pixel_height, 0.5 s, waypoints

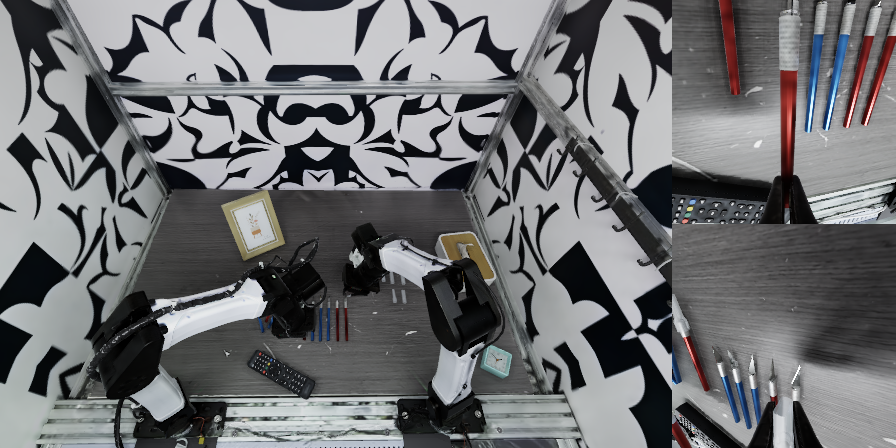R 44 839 425, -41 91 -3, 91 41 -2, 11. L -74 813 298, 21 98 -1, 98 -21 2, 7. Camera 885, 1 78 63, 100 -1 0

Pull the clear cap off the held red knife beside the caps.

R376291053503497466490 L301332033501500525493
